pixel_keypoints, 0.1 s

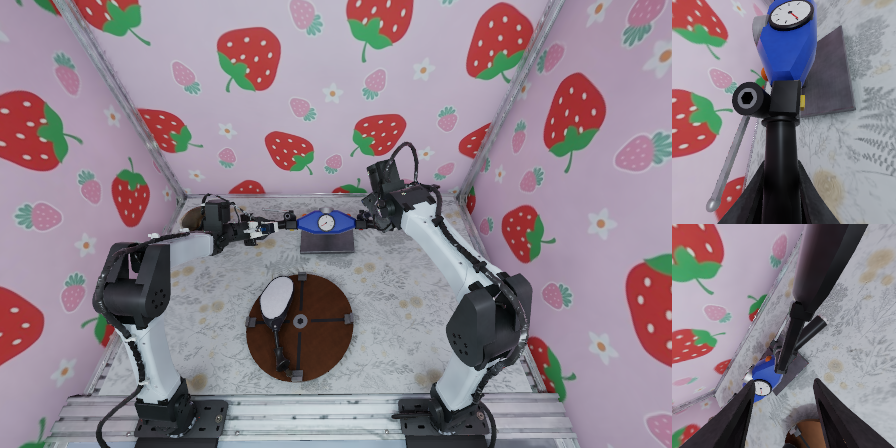R 121 -37 765, 0 0 100, 58 82 0, 60. L -215 7 900, 69 -13 71, 12 99 7, 29. Camera 802, 0 -63 -77

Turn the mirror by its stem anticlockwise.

R540478519536459513545493514 L402511497436507498435498500
